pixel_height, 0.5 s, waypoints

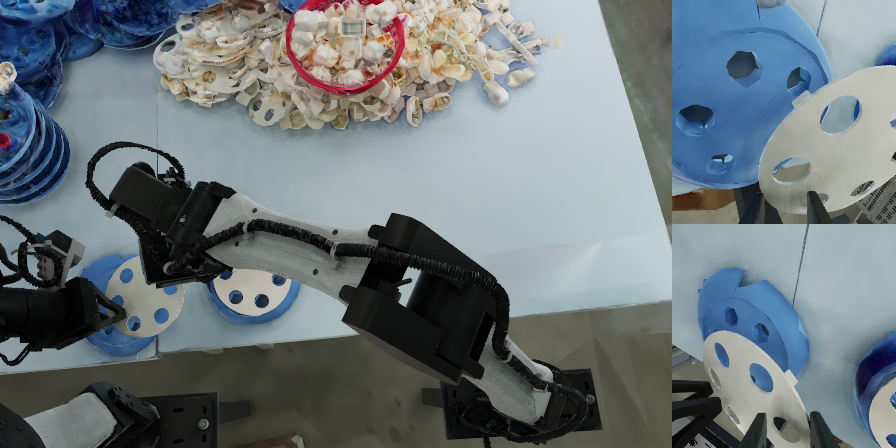R -237 737 157, -45 89 -9, 85 46 25, 26. L -323 754 96, 42 90 7, 85 -43 30, 26. Camera 829, -1 96 29, 100 1 0

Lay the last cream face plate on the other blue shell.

R139296055494510498499 L088309073510512488499
